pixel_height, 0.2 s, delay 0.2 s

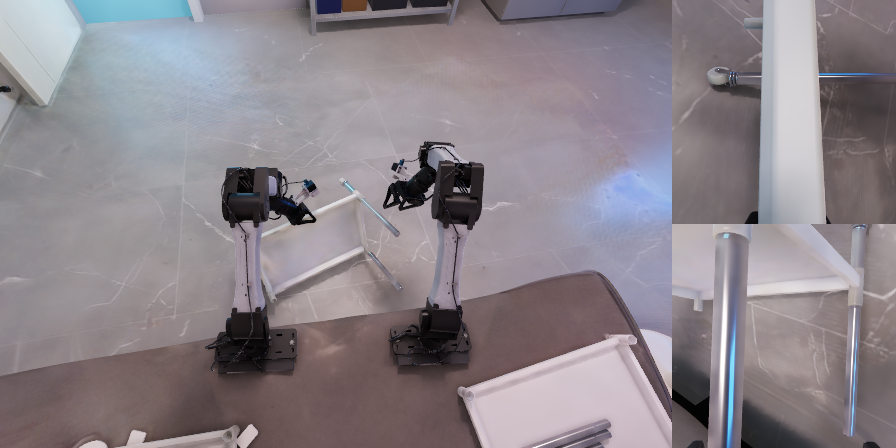R 194 883 632, -52 85 -10, 81 52 28, 71. L -81 963 639, 70 71 8, 44 -33 -84, 24. Camera 1266, 0 84 54, 100 0 0

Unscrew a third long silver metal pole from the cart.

R381214359484504504501 L312220294499501503476
